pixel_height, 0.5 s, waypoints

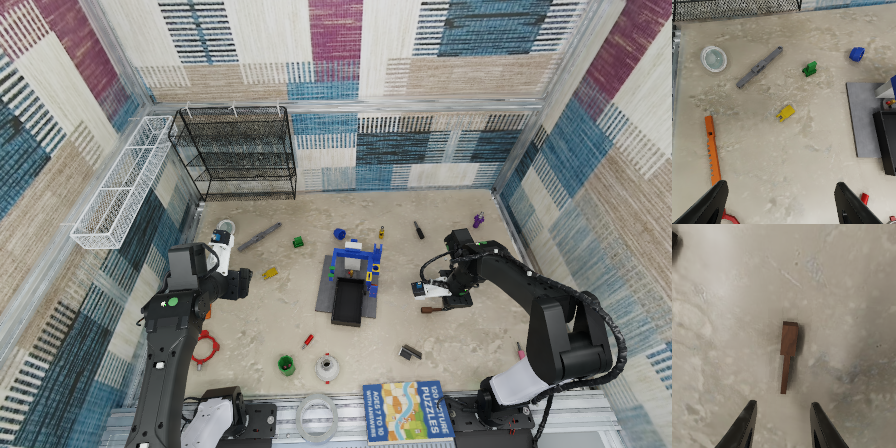R 283 846 384, -14 99 -1, -4 0 100, 36. L -258 677 385, 12 71 69, 99 -1 -15, 73. Camera 915, -2 79 62, 100 2 0

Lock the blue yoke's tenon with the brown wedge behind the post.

R456301069498505555501 L234273238500500500501
